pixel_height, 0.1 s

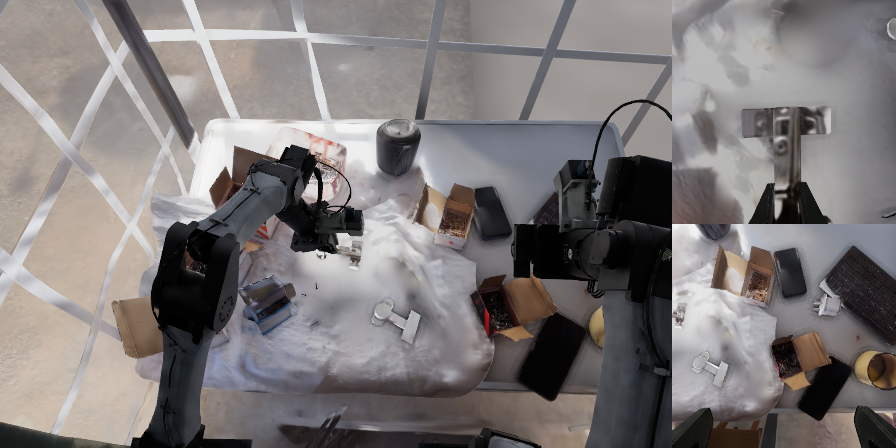R 288 600 272, 3 89 45, 100 -1 -4, 92. L -22 876 410, 52 84 -15, -16 -8 -98, 16. Camera 903, -2 88 47, 100 2 0

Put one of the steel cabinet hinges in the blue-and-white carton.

R550250303500500500500 L332233091521510518484
